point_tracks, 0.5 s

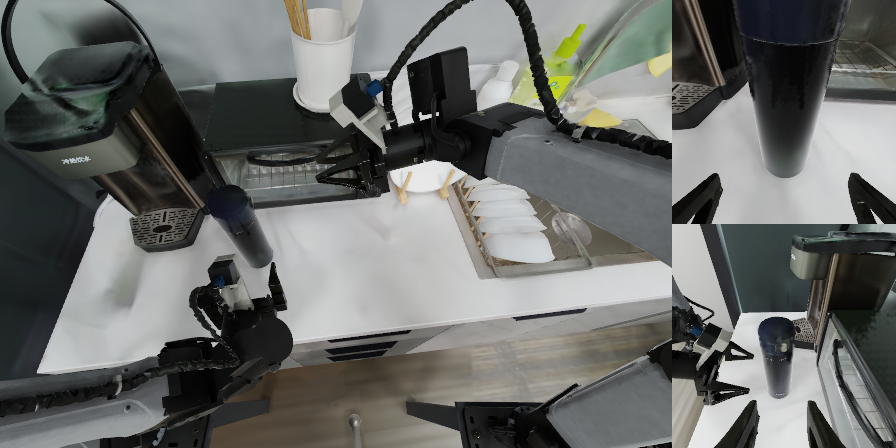R -18 -84 412, -96 21 20, -7 -85 52, 36. L -164 91 509, -14 -67 73, 99 -15 5, 92. Camera 563, -1 -52 -85
0: (404.5, 146.8, 0.387)
1: (324.9, 182.3, 0.397)
2: (323.0, 154.6, 0.426)
10: (240.3, 335.4, 0.421)
11: (278.0, 268.4, 0.512)
12: (217.4, 277.9, 0.506)

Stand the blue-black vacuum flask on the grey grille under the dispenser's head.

0: (405.2, 145.4, 0.384)
1: (324.8, 180.8, 0.394)
2: (323.0, 152.8, 0.422)
10: (241.9, 334.4, 0.419)
11: (278.5, 265.9, 0.508)
12: (216.6, 276.2, 0.501)
